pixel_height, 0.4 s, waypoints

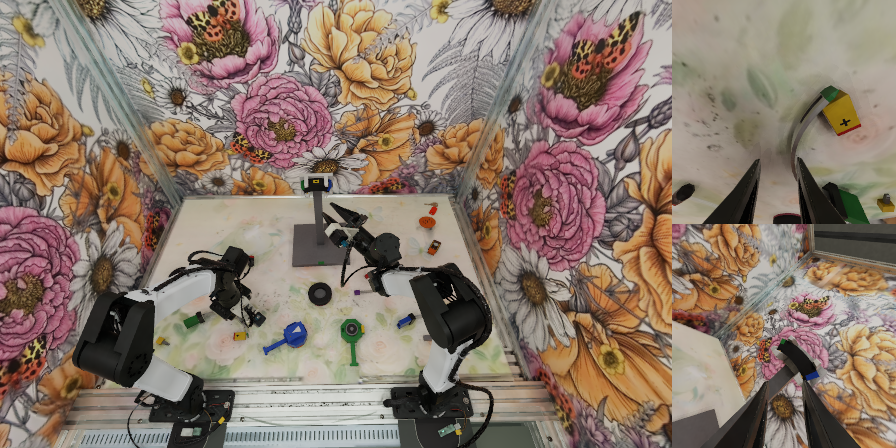R -16 594 542, -73 -34 60, 61 -72 33, 35. L -296 854 378, -3 100 5, -55 3 -84, 38. Camera 887, 0 77 64, 100 0 0

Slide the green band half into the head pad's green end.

R331212293500500500501 L237316016496498502501
